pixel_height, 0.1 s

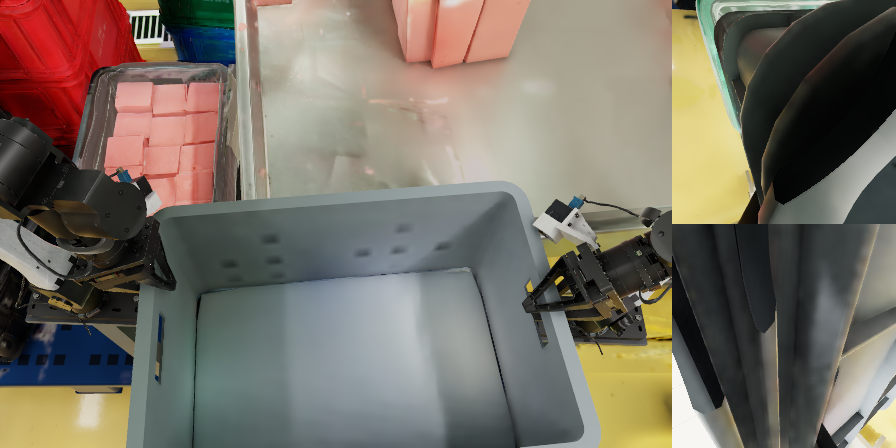R 260 666 222, -80 55 -26, 57 82 0, 33. L -214 681 256, 40 90 -17, 92 -39 10, 24. Camera 938, 1 89 45, 100 -2 0

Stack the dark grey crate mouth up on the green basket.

R532306259507500503467 L160280257507500502476
